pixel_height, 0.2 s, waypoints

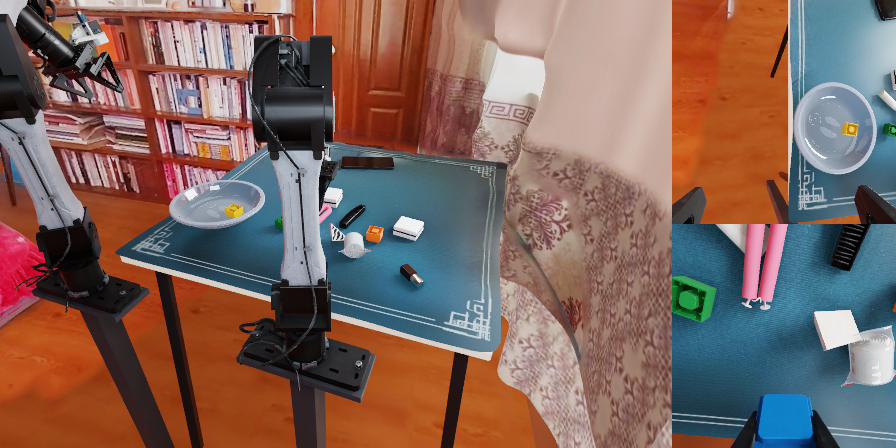R -50 406 715, 0 100 3, 97 1 -23, 31. L -509 212 874, 35 82 45, 92 -21 -33, 95. Camera 515, 0 54 84, 100 0 0

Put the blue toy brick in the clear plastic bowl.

R292200111496520501469 L102090303
